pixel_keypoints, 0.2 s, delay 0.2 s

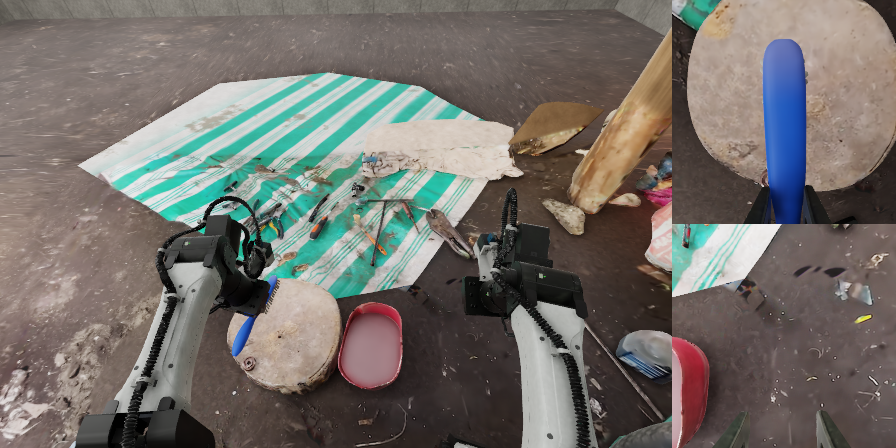R 282 149 639, 5 27 96, 100 3 -6, 40. L -167 175 676, 18 52 83, 94 15 -30, 20. Camera 813, -3 -68 -73

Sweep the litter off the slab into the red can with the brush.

R666606500625610500653612500 L394591504425626504417622496
